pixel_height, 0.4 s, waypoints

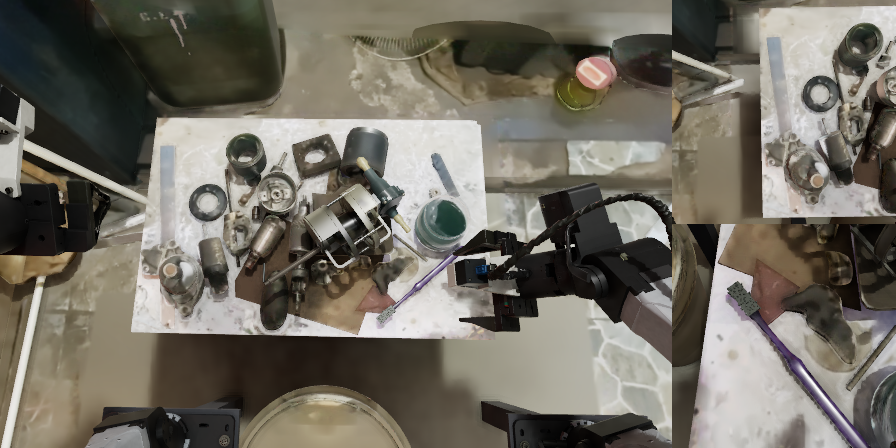R 180 686 97, -66 75 -1, -2 -1 100, 93. L -298 469 155, 2 88 48, 100 -1 -3, 93. Camera 778, -1 96 27, 100 1 0

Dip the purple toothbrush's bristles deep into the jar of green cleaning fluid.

R460292090498494504500
